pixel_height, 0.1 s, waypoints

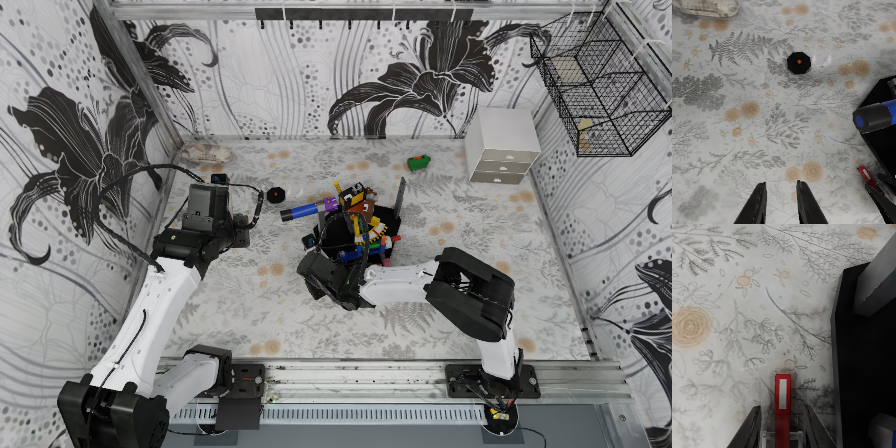R -53 874 383, -34 75 57, 86 0 51, 30. L -229 696 415, 2 78 63, 100 -3 1, 19. Camera 903, -1 86 52, 100 1 0

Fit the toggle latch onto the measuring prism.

R316269020500500501501 L235226208500500501501
